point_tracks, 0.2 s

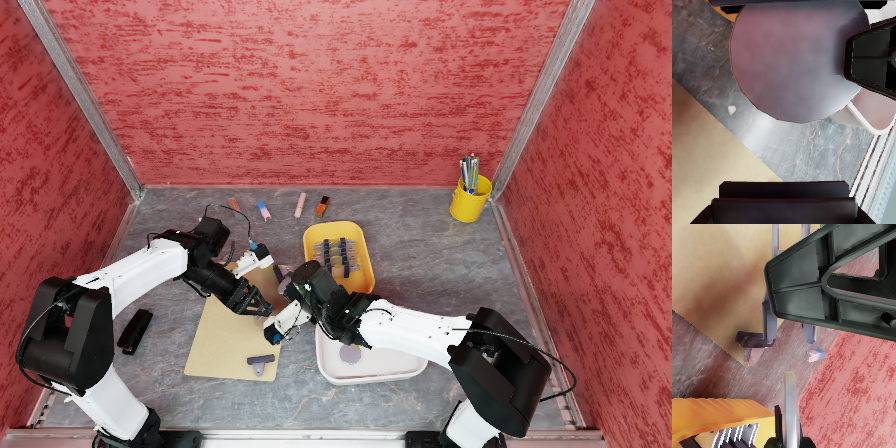R -96 142 842, -53 -10 84, -54 -72 -43, 7. L -169 183 844, 67 58 47, 52 9 -85, 58. Camera 888, 0 -63 -77
0: (319.1, 303.4, 0.740)
1: (296.1, 292.3, 0.847)
2: (288.9, 284.4, 0.836)
10: (215.7, 279.0, 0.788)
11: (266.3, 311.5, 0.811)
12: (254.0, 301.9, 0.877)

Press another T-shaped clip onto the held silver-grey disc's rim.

0: (316.5, 303.4, 0.736)
1: (292.1, 291.1, 0.841)
2: (286.7, 285.3, 0.832)
10: (216.6, 274.6, 0.782)
11: (265.1, 304.0, 0.820)
12: (259.3, 299.8, 0.852)
